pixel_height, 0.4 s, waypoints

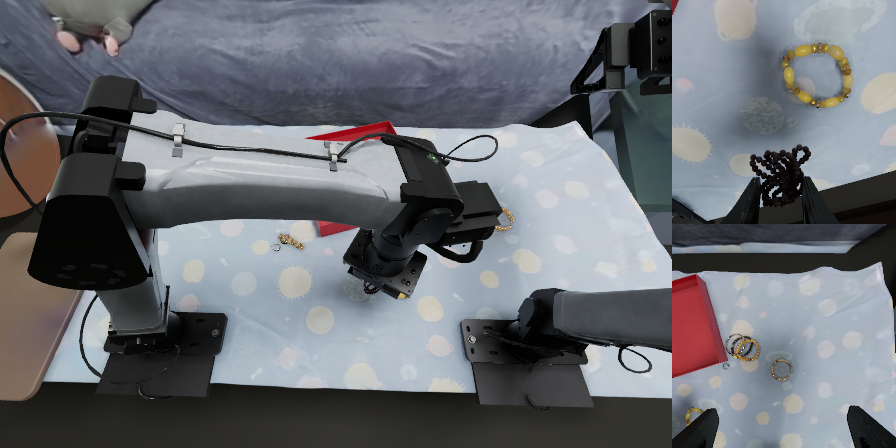R 364 237 343, 0 88 48, 100 1 0, 92. L 63 452 155, -4 100 -2, 87 3 -49, 31. Camera 548, 0 87 50, 100 0 0

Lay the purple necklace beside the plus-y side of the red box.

R616086311500500500500 L311217098499504498469
